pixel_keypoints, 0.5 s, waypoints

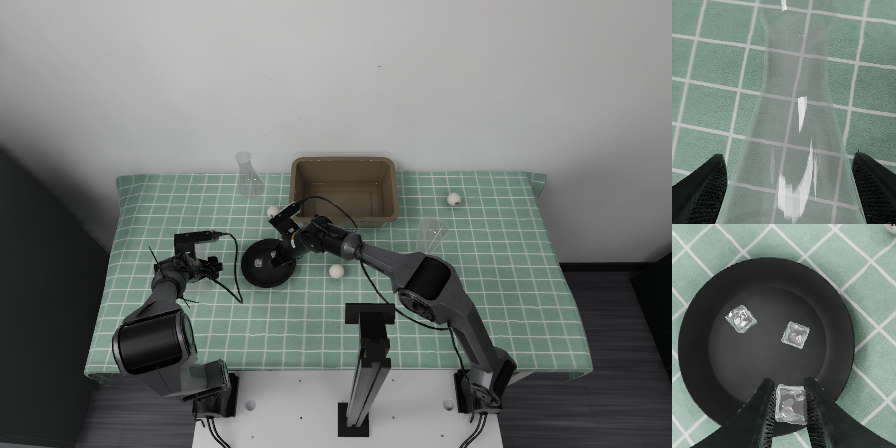R -133 74 1045, -42 26 87, 67 -56 49, 18. L -354 116 1035, -14 11 98, 98 -11 16, 70. Camera 1013, 0 -52 -85

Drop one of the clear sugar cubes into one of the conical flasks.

R523478444491502445498503438 L395551523418526509400515519
